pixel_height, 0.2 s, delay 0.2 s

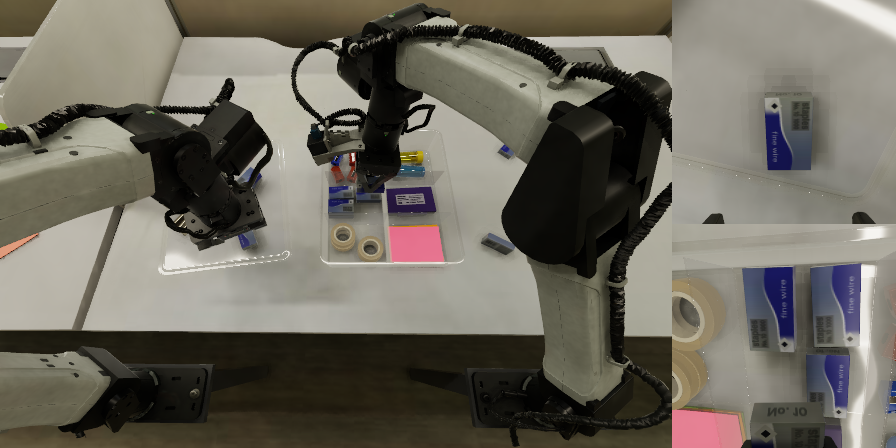R 57 460 298, -10 98 -18, 3 19 98, 28. L -172 465 201, -4 100 8, 92 1 40, 58. Camera 548, -1 91 42, 100 1 0

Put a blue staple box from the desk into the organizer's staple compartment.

R365184094495496501486 L239229084501500501501
